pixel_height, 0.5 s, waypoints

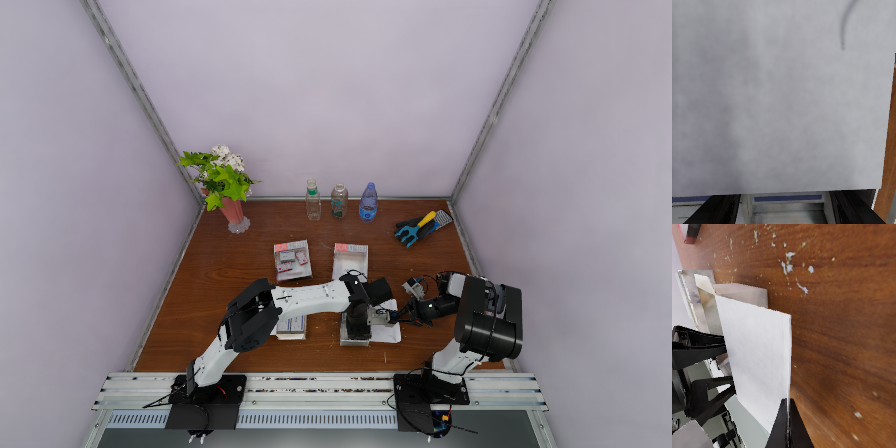R 194 838 307, -76 65 -1, 65 76 -1, 1. L 77 849 280, 16 99 -6, -2 -6 -100, 59. Camera 889, 0 77 64, 100 0 0

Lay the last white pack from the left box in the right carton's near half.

R398319051500500500499 L356317110502469498505
